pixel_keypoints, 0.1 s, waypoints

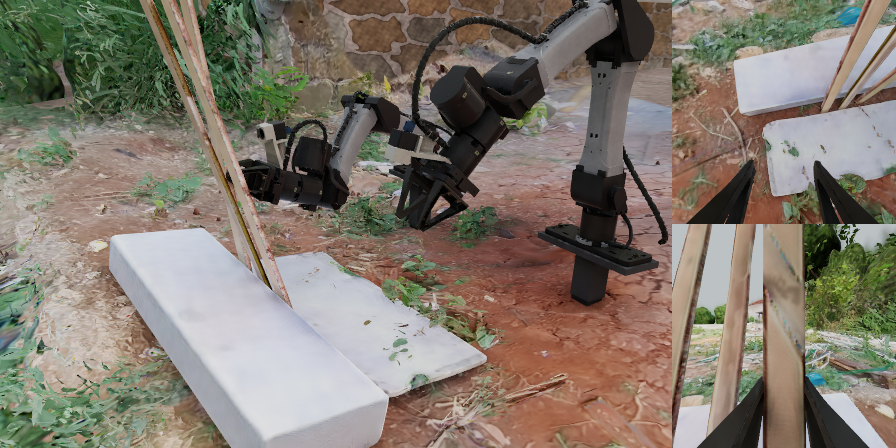R -193 -89 1050, -78 -13 -61, -56 -28 78, 39. L 117 -10 895, -61 79 0, -39 -30 87, 61. Camera 550, 0 -94 -33

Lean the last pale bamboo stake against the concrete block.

R445439494389433511384429482 L625396500564477503592503498
